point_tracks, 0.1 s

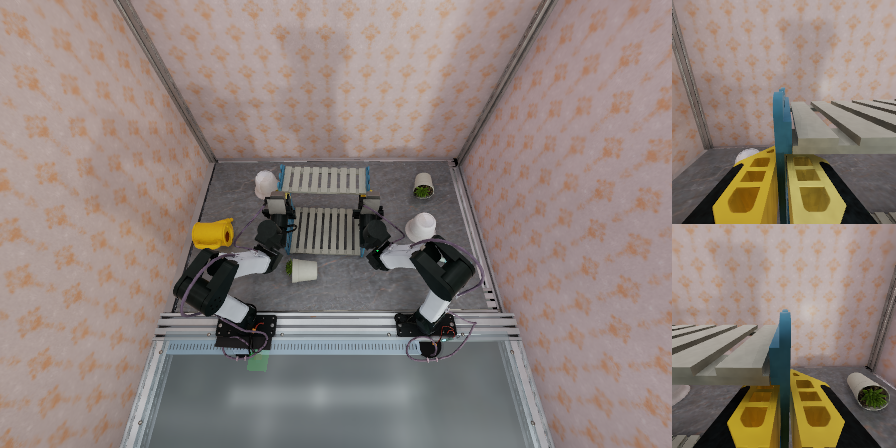R 106 -107 923, 2 -94 35, 100 1 -3, 5. L -183 -108 918, 1 -94 34, 100 1 -1, 5. Camera 985, -1 -50 -87
0: (368.0, 225.6, 0.881)
1: (363.6, 192.4, 0.923)
2: (370.9, 192.4, 0.923)
10: (278.7, 225.5, 0.878)
11: (285.4, 192.0, 0.918)
12: (278.0, 191.9, 0.919)

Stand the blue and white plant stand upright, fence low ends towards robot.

0: (367.6, 226.0, 0.881)
1: (356.2, 193.1, 0.924)
2: (375.4, 192.6, 0.922)
10: (278.1, 225.0, 0.878)
11: (288.9, 191.5, 0.919)
12: (272.4, 191.6, 0.919)
